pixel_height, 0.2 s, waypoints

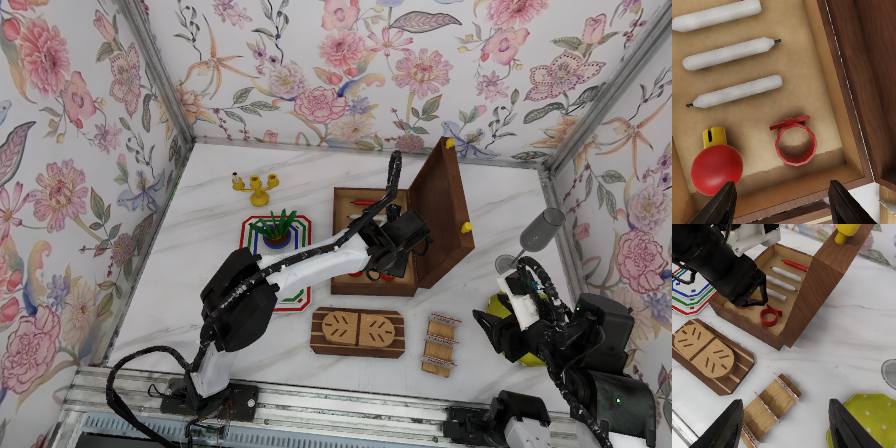R 295 658 246, -40 58 71, 87 -1 50, 56. L 124 780 410, 18 90 40, 96 -6 -29, 62. Camera 899, 1 84 54, 100 -2 0

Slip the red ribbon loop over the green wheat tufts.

R492308241500500500501 L387263109501487504501
